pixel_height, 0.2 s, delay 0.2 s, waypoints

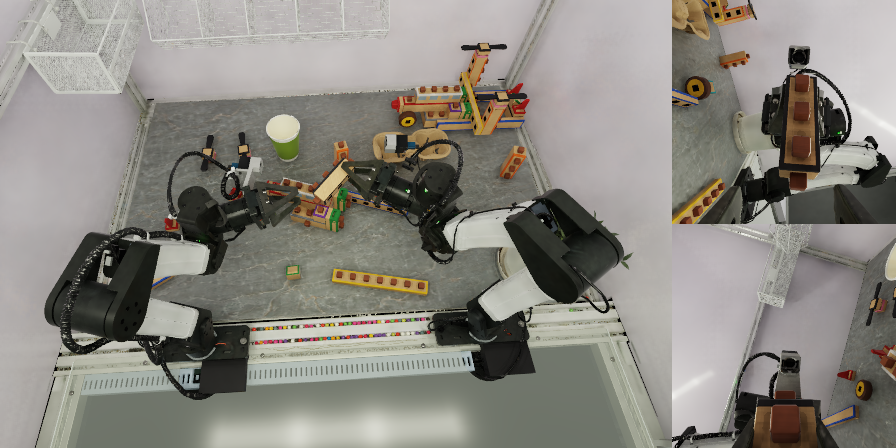R 13 612 451, -90 -11 43, 1 96 28, 31. L -99 636 401, 95 -5 31, 2 -98 -21, 53. Camera 844, -2 88 47, 100 2 0

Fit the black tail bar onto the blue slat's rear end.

R348169232499500500469 L294196217506501498501
